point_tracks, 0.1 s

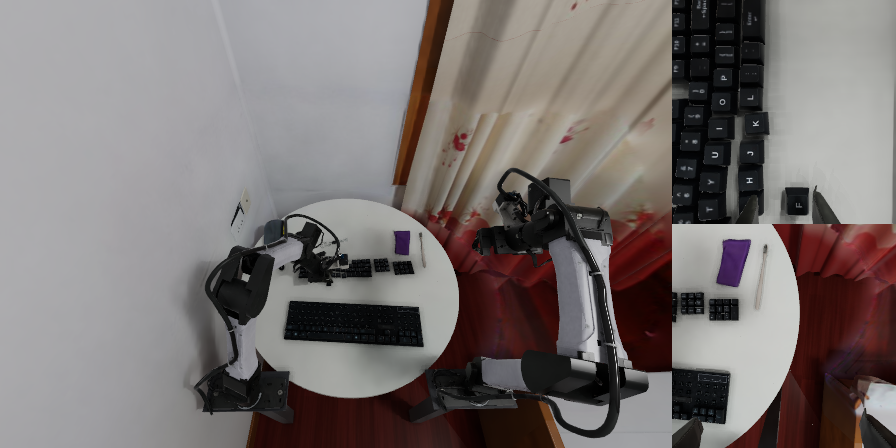R 407 55 687, -1 23 97, 100 -4 2, 92. L -21 188 951, 51 55 66, 2 77 -64, 29. Camera 883, -2 -65 -76
0: (527.0, 237.0, 0.570)
1: (472.5, 246.2, 0.685)
2: (515.4, 244.4, 0.688)
10: (310.7, 261.4, 0.871)
11: (330.1, 283.0, 0.935)
12: (330.1, 270.6, 0.966)

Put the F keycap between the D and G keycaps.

0: (527.0, 236.9, 0.569)
1: (472.5, 246.1, 0.685)
2: (515.4, 244.3, 0.687)
10: (309.4, 263.9, 0.873)
11: (328.8, 285.8, 0.935)
12: (329.0, 273.1, 0.968)
